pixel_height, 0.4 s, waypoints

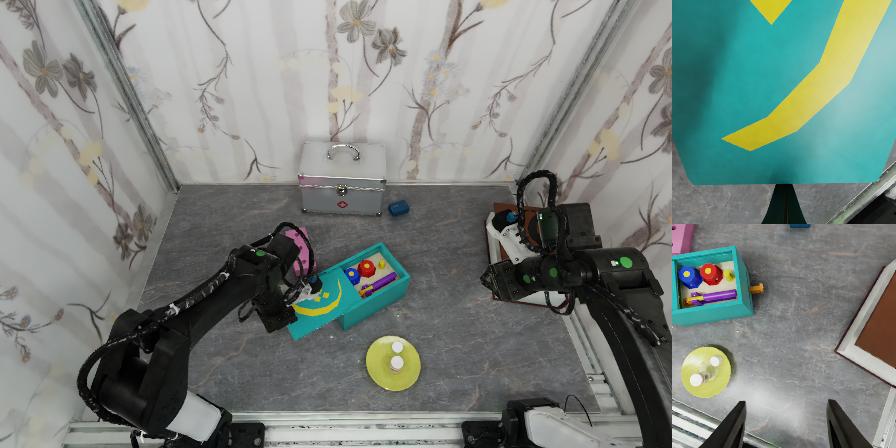R 315 617 371, -20 86 48, 93 1 37, 59. L -129 788 355, 8 100 2, 50 -2 -86, 0. Camera 881, 0 78 63, 100 0 0

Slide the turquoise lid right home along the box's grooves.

R499275264500500500501 L304305097507498493500
